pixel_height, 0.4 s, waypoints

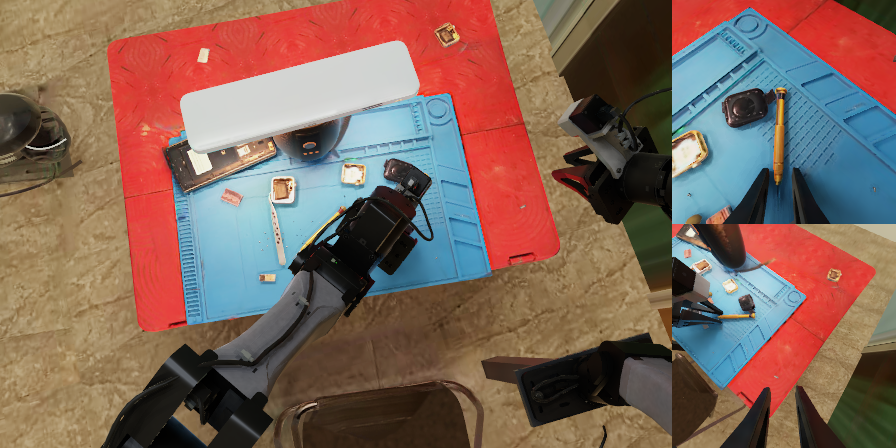R 301 670 229, -48 78 39, 64 0 77, 26. L 88 802 192, 39 78 49, 78 0 -62, 24. Camera 817, 0 97 22, 100 0 0

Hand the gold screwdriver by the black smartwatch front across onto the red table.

R568167147500500500499 L393219014499500501479
